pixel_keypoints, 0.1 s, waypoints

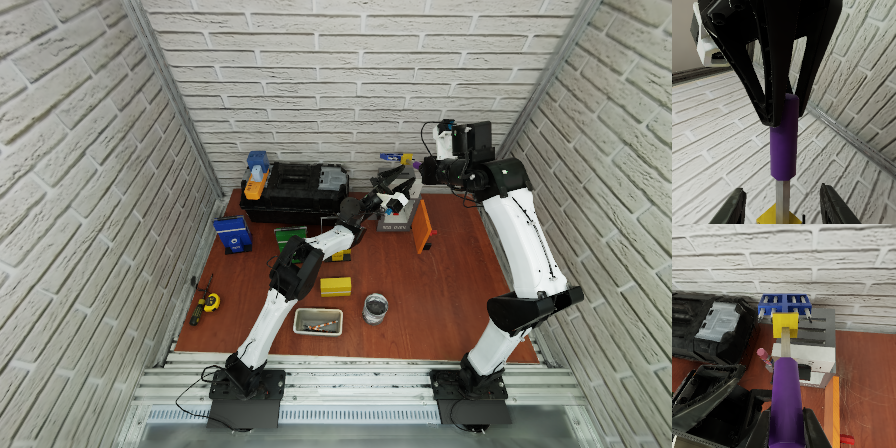R 240 -148 720, -20 -26 95, 98 -4 20, 20. L 200 -139 774, 75 -61 -26, 66 63 42, 46. Camera 885, 1 -62 -78

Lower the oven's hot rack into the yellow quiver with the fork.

R617422501587417504593417498 L537467501574438497564416502
